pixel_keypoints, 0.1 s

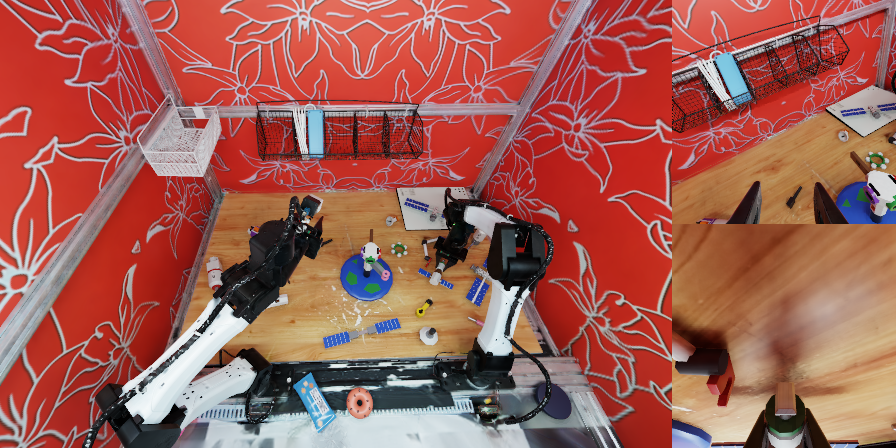R 368 148 948, -16 80 58, 84 42 -35, 23. L -55 -16 652, 34 -60 73, 89 45 -4, 36. Camera 863, 1 -64 -77

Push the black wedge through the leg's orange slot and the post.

R619525503601562498606567506 L438530527474501533459484534
